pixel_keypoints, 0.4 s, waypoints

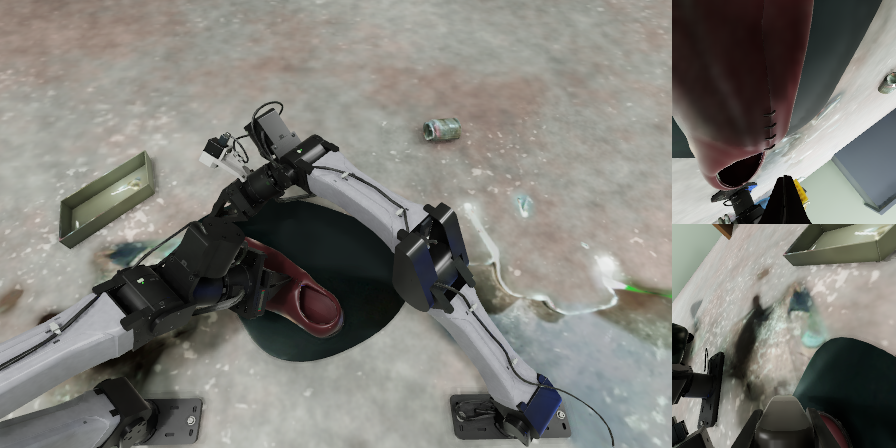R -222 -21 683, -84 46 28, 10 -38 92, 32. L -93 94 629, 59 6 80, 19 -98 -7, 0. Camera 724, 2 -48 -88

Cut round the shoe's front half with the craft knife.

R433436497381485519385479476 L390588502448572503446589503
